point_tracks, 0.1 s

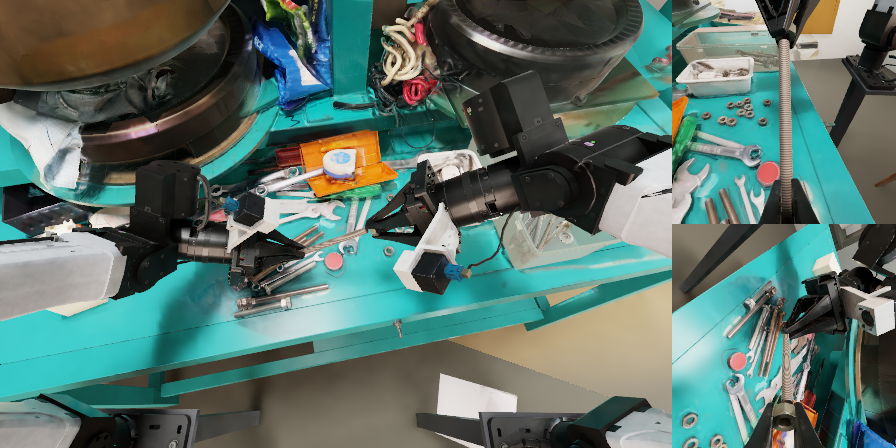R 55 4 431, -81 28 52, -54 -71 -46, 16. L -59 41 489, 95 13 29, 3 87 -49, 9. Camera 551, 0 -47 -88
0: (471.9, 197.6, 0.369)
1: (384.5, 236.5, 0.440)
2: (371.2, 217.0, 0.423)
10: (210.6, 242.4, 0.455)
11: (296.0, 260.7, 0.482)
12: (296.6, 242.9, 0.496)

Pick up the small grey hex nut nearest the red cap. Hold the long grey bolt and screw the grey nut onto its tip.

0: (470.0, 196.7, 0.371)
1: (380.5, 231.6, 0.438)
2: (373.1, 220.8, 0.429)
10: (210.6, 242.4, 0.455)
11: (296.1, 257.9, 0.484)
12: (296.5, 245.5, 0.494)
